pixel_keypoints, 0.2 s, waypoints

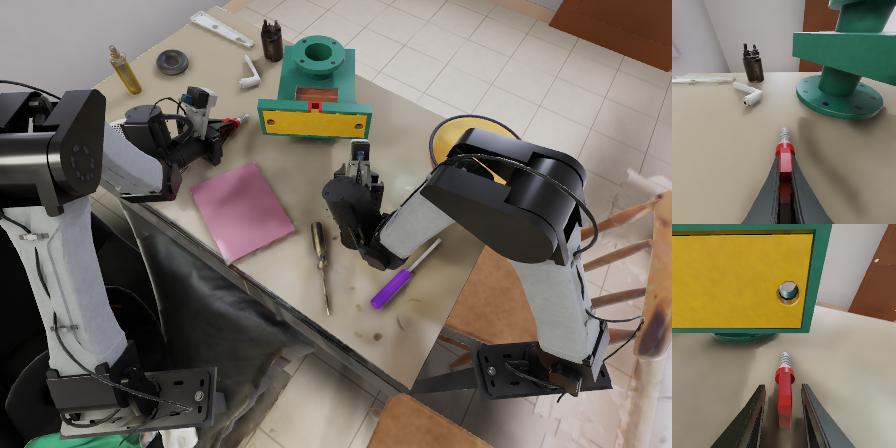R 37 -113 719, 1 -73 69, 100 3 3, 38. L -235 -213 753, 52 -58 63, 83 51 -22, 10. Camera 605, 4 -46 -89

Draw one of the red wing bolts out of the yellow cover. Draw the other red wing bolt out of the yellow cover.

R521480502503419502534420502 L350393506397360507390353505
